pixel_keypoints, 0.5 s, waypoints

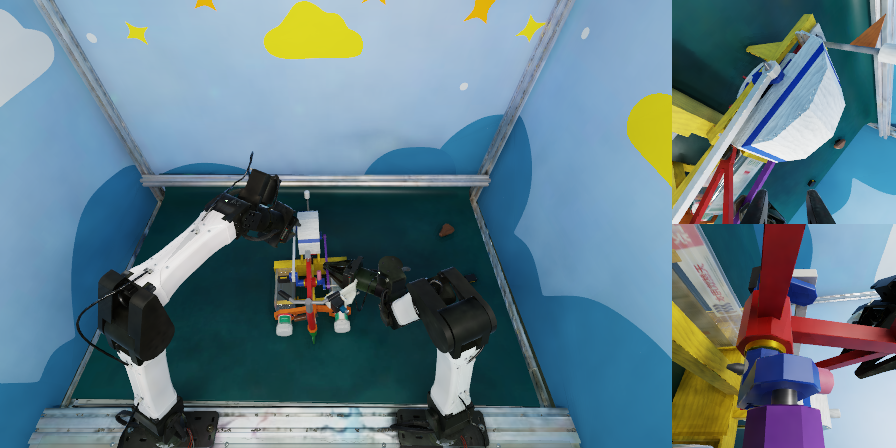R -21 116 871, -90 -28 32, -1 -73 -68, 8. L -110 13 854, 43 17 89, 47 -88 -6, 24. Camera 871, 0 -63 -78

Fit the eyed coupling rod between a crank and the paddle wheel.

R532587501490568497490561504 L431495500461498500456516500
